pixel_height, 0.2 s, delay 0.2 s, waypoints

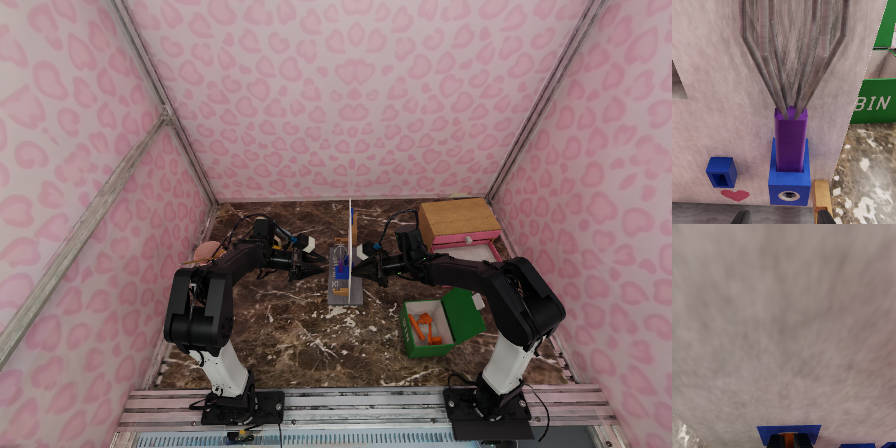R 44 741 431, -93 37 3, 4 2 100, 7. L -54 707 436, 96 27 2, 2 -1 -100, 34. Camera 873, -1 77 64, 100 2 0

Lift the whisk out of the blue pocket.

R355272132501499501493 L322262179500502493501
